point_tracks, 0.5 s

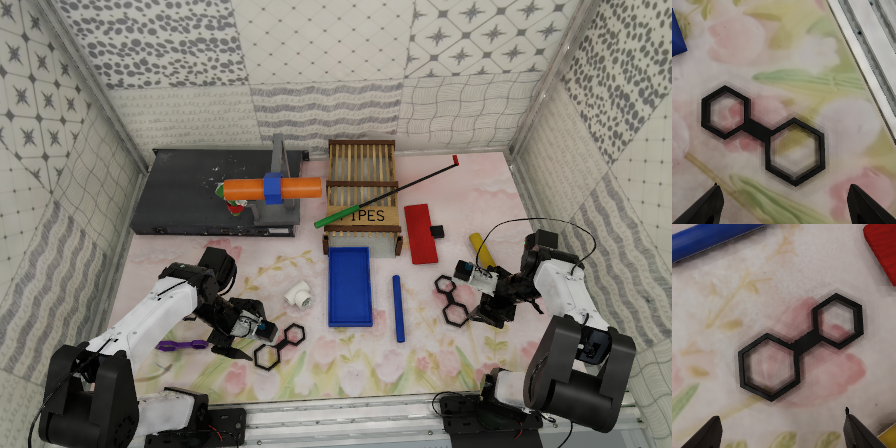R 316 175 909, -38 38 85, 39 -76 52, 76. L -173 249 867, 48 61 63, -35 79 -50, 77. Camera 928, -2 -57 -82
0: (516.9, 289.0, 0.807)
1: (472.0, 320.9, 0.884)
2: (481.1, 284.1, 0.934)
10: (218.5, 313.4, 0.792)
11: (245.0, 361.6, 0.843)
12: (265.5, 319.4, 0.891)

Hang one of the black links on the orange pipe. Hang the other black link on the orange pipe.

0: (514.7, 289.9, 0.805)
1: (467.7, 322.2, 0.877)
2: (474.3, 283.9, 0.929)
10: (217.4, 314.0, 0.785)
11: (243.6, 363.8, 0.834)
12: (264.4, 321.1, 0.885)
